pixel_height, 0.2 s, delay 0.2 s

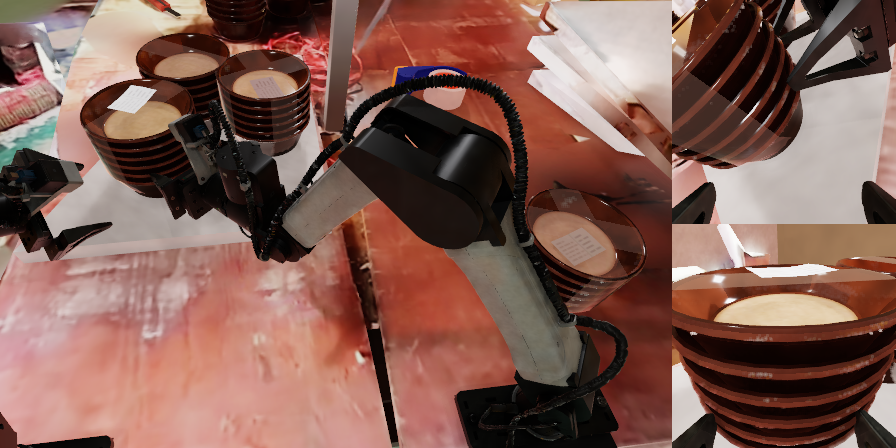R -219 445 466, -77 11 62, 63 0 78, 87. L -334 446 389, 59 42 69, 48 50 -72, 92. Camera 554, 5 78 62, 100 -7 0

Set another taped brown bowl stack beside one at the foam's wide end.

R175156097501506502499 L088197107500500500499
